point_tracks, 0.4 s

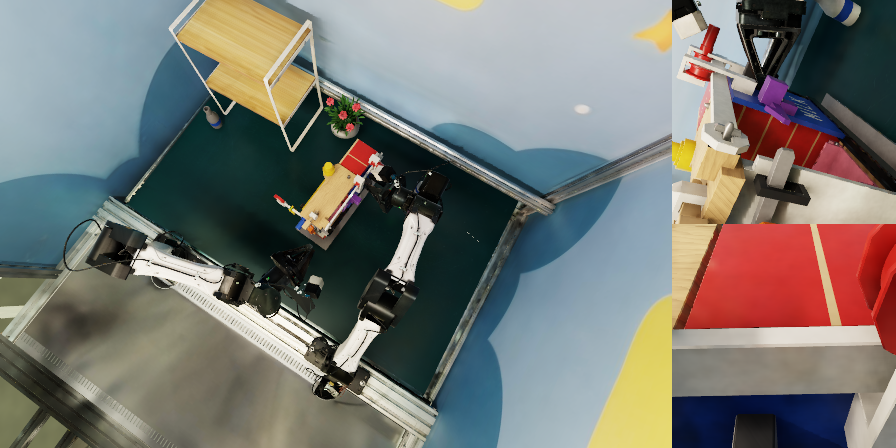R 101 -122 908, -76 -46 45, 59 -78 20, 28. L -73 72 828, 70 -62 36, 18 63 75, 17. Camera 1007, 1 -21 -98
0: (405.7, 200.0, 0.854)
1: (365.8, 188.7, 0.903)
2: (375.0, 176.4, 0.912)
10: (274.3, 281.6, 0.786)
11: (310.4, 254.7, 0.842)
12: (307.0, 246.9, 0.814)

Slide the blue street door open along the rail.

0: (405.6, 199.7, 0.853)
1: (365.6, 188.4, 0.902)
2: (374.8, 175.9, 0.910)
10: (274.4, 281.6, 0.786)
11: (310.4, 254.7, 0.842)
12: (307.0, 246.9, 0.814)
